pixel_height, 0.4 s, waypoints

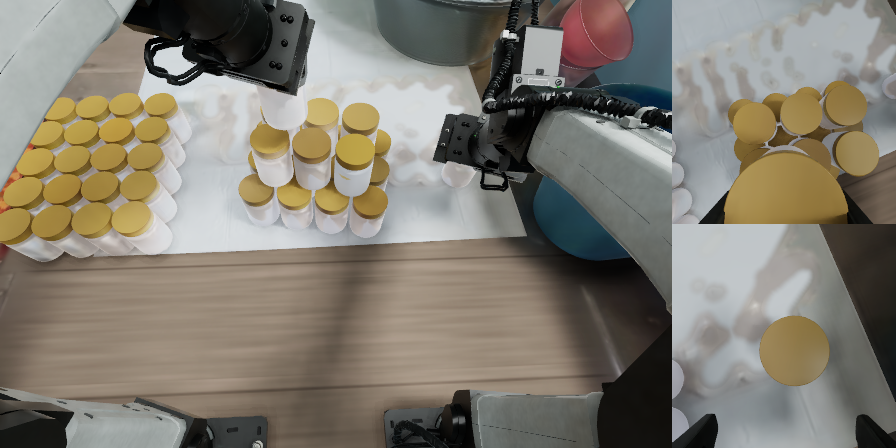R 229 423 350, 17 83 53, 96 -1 -30, 81. L -61 256 327, 19 82 54, 95 -1 -32, 55. Camera 550, 2 89 46, 100 -2 0

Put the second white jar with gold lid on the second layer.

R476151125502503500501 L280074278500499502486
